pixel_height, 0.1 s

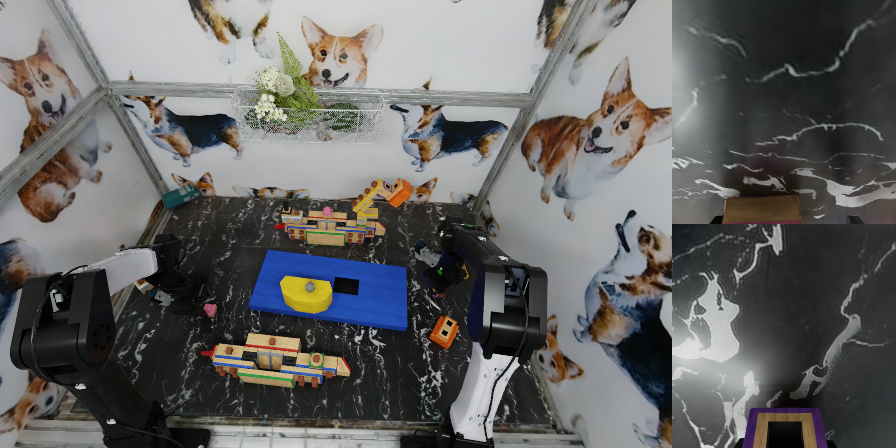R 309 771 426, 0 100 0, 88 0 47, 32. L -344 782 374, 30 95 4, 3 -5 100, 53. Camera 803, 2 76 65, 100 -2 0

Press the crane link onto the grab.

R437289032500500500468 L206305020500500500501
